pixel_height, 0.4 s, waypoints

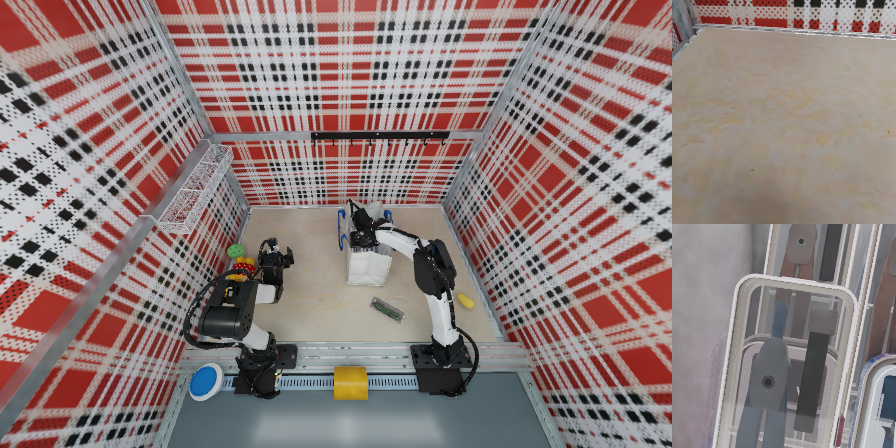R 95 815 566, -17 91 38, 98 14 11, 55. L -265 787 509, -20 32 93, 98 3 20, 91. Camera 895, -1 77 64, 100 1 0

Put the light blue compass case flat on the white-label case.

R362243082502519483499 L277251108500500500500
